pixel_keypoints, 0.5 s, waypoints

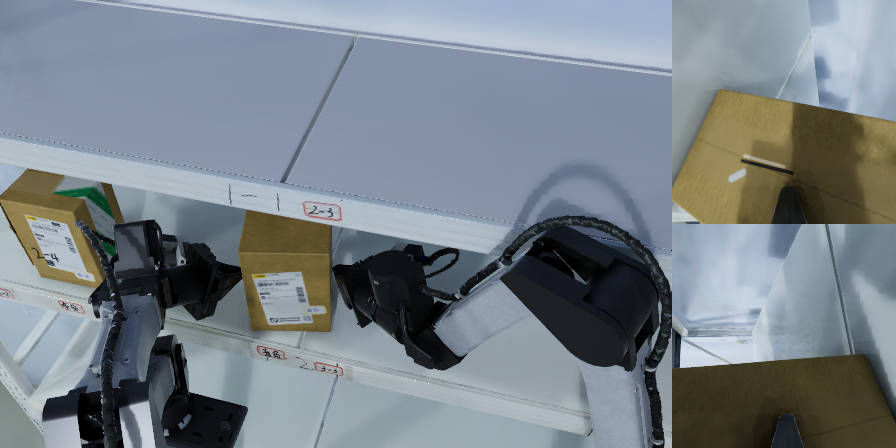R 6 75 962, -51 -34 79, 29 80 53, 0. L -153 77 943, 65 -11 75, 32 -85 -40, 0. Camera 828, 0 -71 -71

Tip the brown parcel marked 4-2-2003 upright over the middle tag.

R539619488487566480490580481 L343589519410556510408571511
